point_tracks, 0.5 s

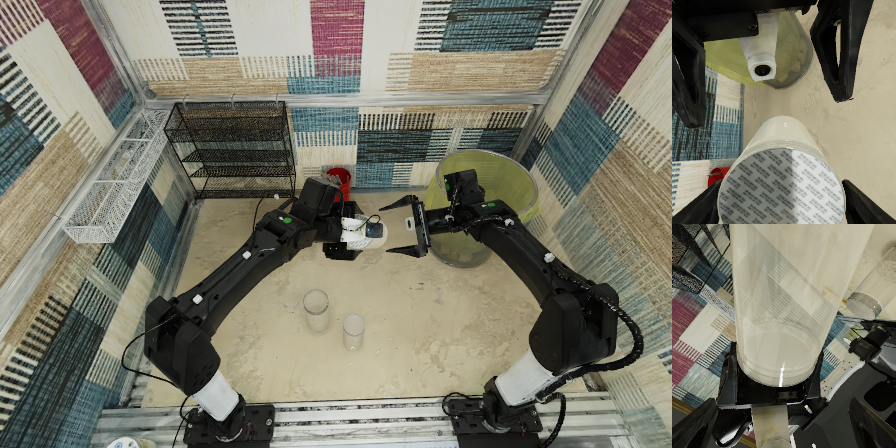R 122 13 752, -95 17 25, 18 98 1, 94. L 53 19 771, 65 7 76, -5 100 -5, 86. Camera 885, -1 -63 -78
0: (441.9, 220.6, 0.722)
1: (384.0, 205.6, 0.751)
2: (392.9, 253.9, 0.752)
10: (324.1, 229.0, 0.680)
11: (357.2, 254.2, 0.769)
12: (359.1, 210.0, 0.774)

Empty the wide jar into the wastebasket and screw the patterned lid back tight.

0: (444.4, 220.6, 0.727)
1: (387.8, 205.6, 0.771)
2: (395.9, 252.9, 0.767)
10: (321.2, 221.8, 0.710)
11: (349.4, 240.8, 0.804)
12: (340.8, 217.6, 0.825)
